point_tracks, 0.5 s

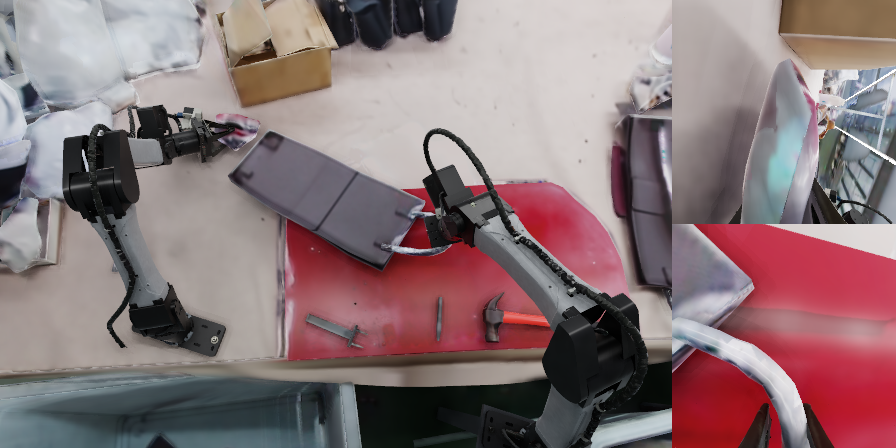R 245 14 867, 14 9 99, 96 -25 -11, 24. L -276 -233 1015, 85 -30 44, 21 -57 -79, 32. Camera 884, -2 -37 -93
0: (455.4, 225.3, 0.748)
1: (436.7, 232.6, 0.869)
2: (456.4, 227.7, 0.864)
10: (183.1, 144.0, 0.962)
11: (230.0, 126.6, 0.994)
12: (230.1, 141.6, 1.036)

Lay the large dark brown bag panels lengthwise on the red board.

0: (463.0, 224.4, 0.711)
1: (446.4, 226.5, 0.831)
2: (455.7, 224.3, 0.829)
10: (170.7, 127.9, 0.894)
11: (221.1, 111.5, 0.933)
12: (221.1, 121.8, 0.961)
